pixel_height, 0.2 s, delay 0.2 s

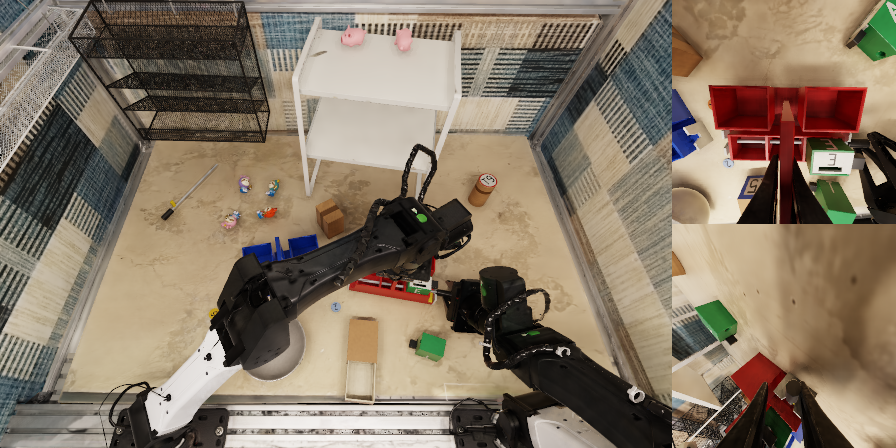R 237 709 257, -21 74 64, -15 62 -77, 33. L 118 653 287, 3 97 23, 98 2 -18, 8. Camera 744, -1 86 52, 100 1 0

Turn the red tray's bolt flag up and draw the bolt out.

R450296028499500500499 L398267095502500497492
